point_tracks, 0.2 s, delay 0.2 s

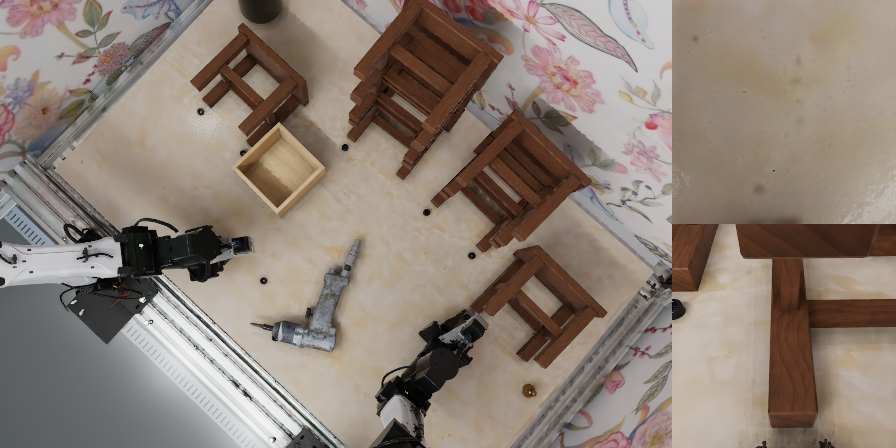R 268 197 1114, 64 -55 53, 69 72 -10, 26. L -223 60 1131, 49 4 87, 15 98 -13, 14. Camera 1146, 0 -13 -99
0: (434.2, 359.3, 1.050)
1: (458.2, 311.5, 1.116)
2: (474.1, 327.8, 1.112)
10: (187.2, 253.6, 1.027)
11: (230.1, 260.9, 1.129)
12: (228.1, 245.0, 1.133)

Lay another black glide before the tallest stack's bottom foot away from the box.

0: (432.1, 363.2, 1.033)
1: (455.1, 313.2, 1.100)
2: (474.0, 332.5, 1.095)
10: (185.4, 252.9, 1.013)
11: (228.8, 259.1, 1.116)
12: (227.1, 245.7, 1.120)
